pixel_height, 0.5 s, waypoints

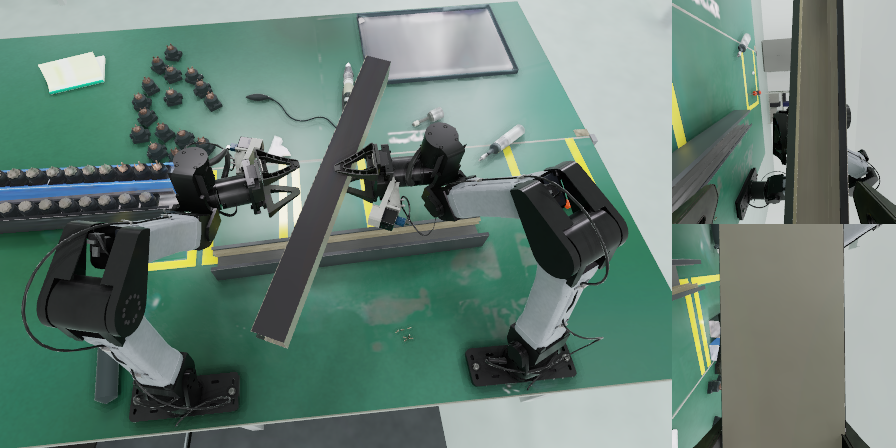R -1 615 454, -99 -2 -10, 3 -100 -8, 57. L -92 637 465, 96 6 29, 8 -100 -4, 90. Camera 837, -1 87 50, 100 2 0

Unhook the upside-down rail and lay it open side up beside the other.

R345183189491501500459 L300193189494511497497
